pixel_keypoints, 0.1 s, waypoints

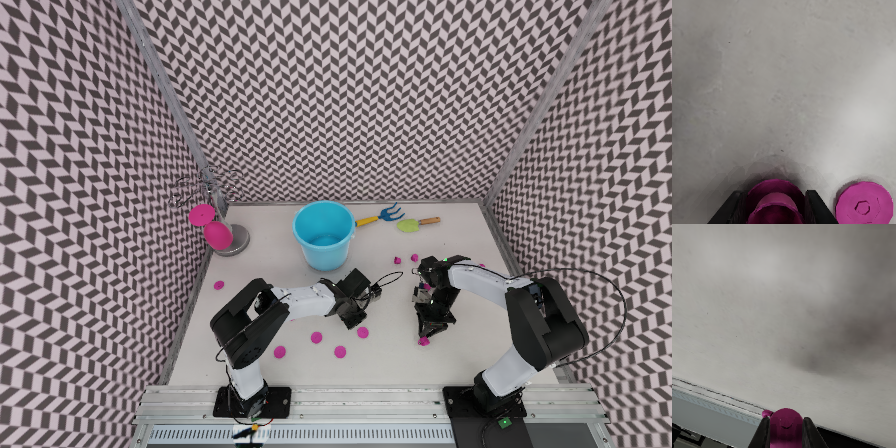R 261 324 809, -22 87 43, 96 13 24, 19. L 66 291 883, 34 46 82, 50 65 -57, 34. Camera 887, -2 -64 -77

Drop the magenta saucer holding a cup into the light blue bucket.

R603618500583663502593663499 L512614489529633494521616488
